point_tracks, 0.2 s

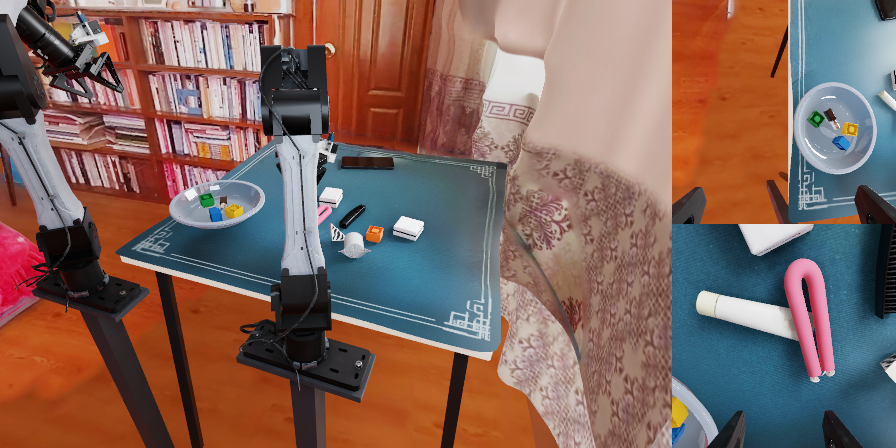R -81 -80 910, -5 82 56, 77 39 -51, 51. L -509 -291 850, 35 45 82, 92 0 -39, 95. Camera 515, 0 -84 -54
0: (301.3, 141.2, 0.842)
1: (290.5, 184.7, 0.928)
2: (312.5, 195.3, 0.892)
10: (49.5, 44.6, 0.751)
11: (120.6, 86.5, 0.828)
12: (84.4, 93.6, 0.873)

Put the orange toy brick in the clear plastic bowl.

0: (317.8, 138.0, 0.822)
1: (303.6, 183.3, 0.905)
2: (329.2, 192.9, 0.875)
10: (49.6, 44.6, 0.751)
11: (120.7, 86.5, 0.828)
12: (84.5, 93.6, 0.872)
